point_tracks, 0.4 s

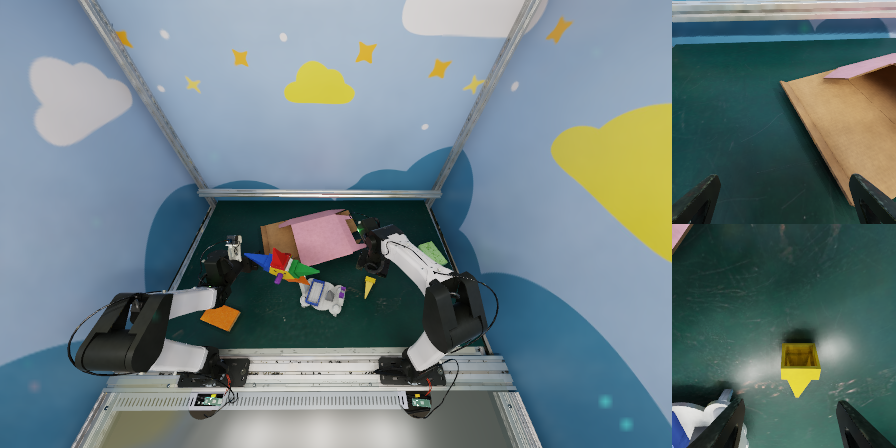R 129 175 772, -1 57 82, 94 28 -18, 62. L -359 112 832, 4 -42 91, 100 3 -3, 92. Camera 800, 2 -63 -78
0: (376.2, 257.1, 0.673)
1: (360.1, 267.6, 0.780)
2: (381.5, 274.8, 0.765)
10: (231.4, 270.6, 0.723)
11: (260.1, 252.5, 0.830)
12: (232.4, 251.5, 0.833)

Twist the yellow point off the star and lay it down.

0: (376.5, 258.9, 0.673)
1: (360.9, 270.6, 0.778)
2: (382.4, 277.6, 0.761)
